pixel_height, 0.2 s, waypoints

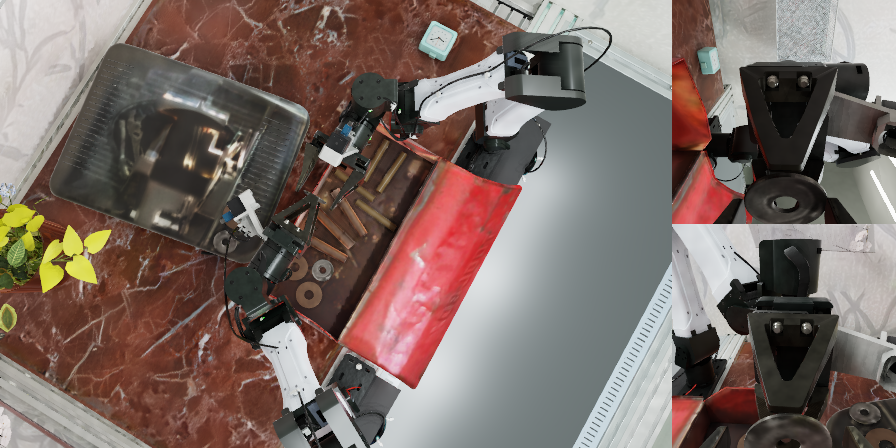R -34 1065 170, -51 1 -86, -86 1 51, 62. L -44 1065 154, 56 0 83, -1 -100 1, 43. Camera 1292, 0 99 11, 100 0 0

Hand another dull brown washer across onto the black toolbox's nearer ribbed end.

R318194228500500500496 L311203227500500500488
